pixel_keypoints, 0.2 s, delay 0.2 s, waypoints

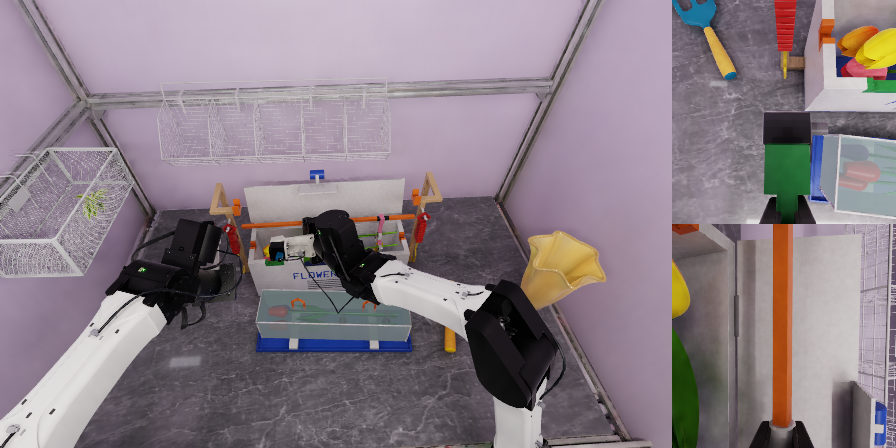R -65 0 786, -46 -41 79, -4 -88 -48, 14. L -235 120 699, -3 15 99, 100 -7 4, 9. Camera 809, -1 -67 -74

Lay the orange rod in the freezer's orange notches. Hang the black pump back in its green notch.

R493550541471519532471508541 L363591499391588499380589500
